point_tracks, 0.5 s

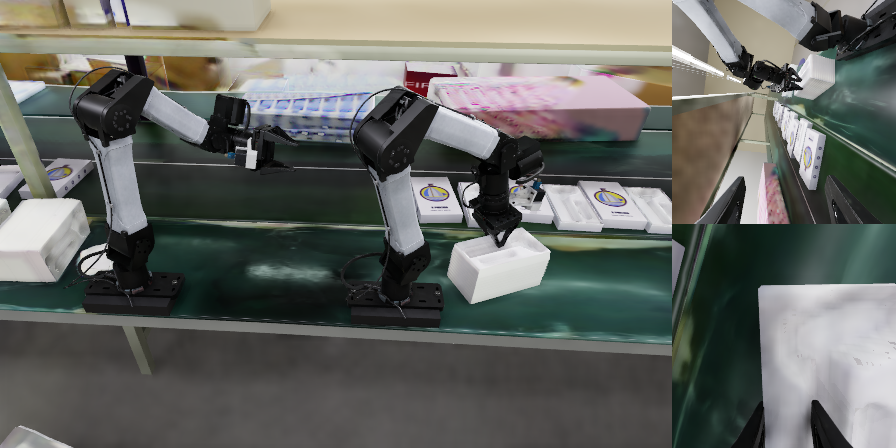R 352 31 1020, 23 74 63, 33 55 -77, 33. L -101 -156 1066, 93 28 -23, -16 89 43, 59. Camera 710, 0 -81 -59
0: (494.5, 195.8, 0.944)
1: (488.5, 231.3, 1.040)
2: (502.8, 245.1, 0.999)
10: (246.2, 144.0, 1.094)
11: (290.1, 172.7, 1.083)
12: (294.2, 140.0, 1.049)

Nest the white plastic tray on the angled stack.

0: (496.2, 190.1, 0.936)
1: (488.2, 224.5, 1.037)
2: (506.5, 241.9, 0.986)
